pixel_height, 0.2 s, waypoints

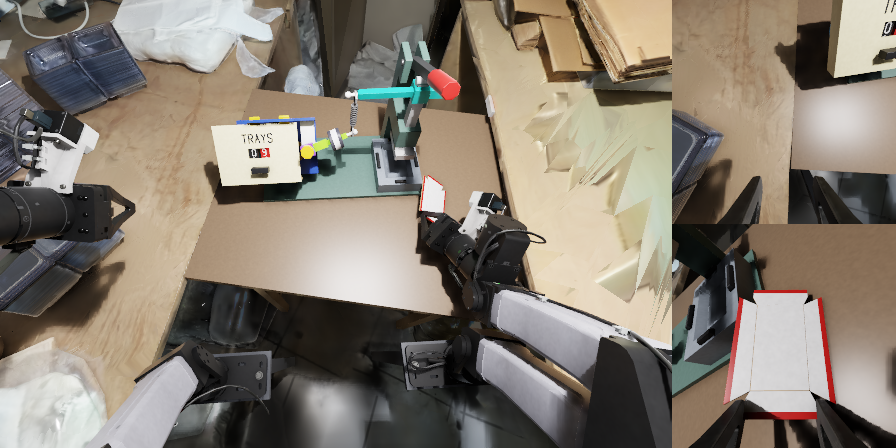R 225 569 263, -20 55 81, 80 57 -18, 52. L -318 373 192, 5 85 52, 100 0 -8, 38. Camera 599, 1 91 41, 100 -1 0

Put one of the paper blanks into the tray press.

R435222034497499500496 L113207226500500500499
